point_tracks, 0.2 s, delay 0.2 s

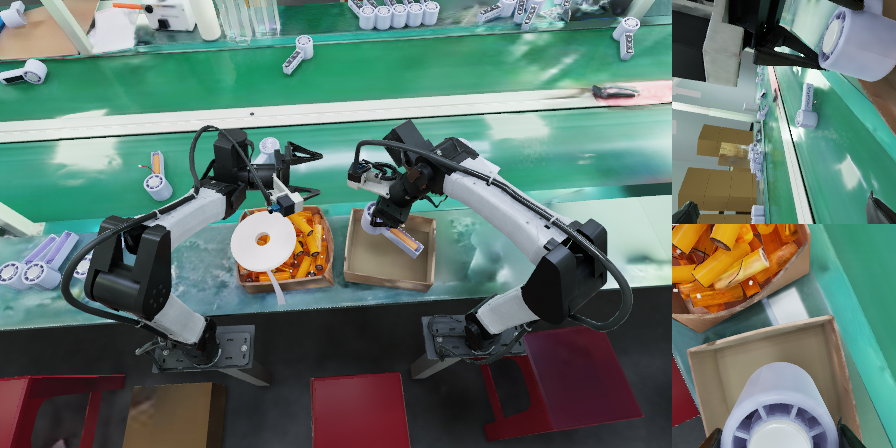R 95 -28 820, -39 33 86, 36 -80 47, 59. L -45 -108 818, 98 -5 21, -11 72 68, 91. Camera 899, -2 -46 -89
0: (409.0, 189.0, 0.717)
1: (373.3, 225.9, 0.801)
2: (384.2, 197.8, 0.839)
10: (260.1, 176.4, 0.793)
11: (314.0, 194.5, 0.856)
12: (317.5, 153.6, 0.780)

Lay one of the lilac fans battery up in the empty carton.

0: (422.5, 192.7, 0.727)
1: (392.6, 215.3, 0.833)
2: (403.0, 204.6, 0.846)
10: (249.3, 158.0, 0.813)
11: (302.0, 176.6, 0.880)
12: (300.9, 128.9, 0.833)
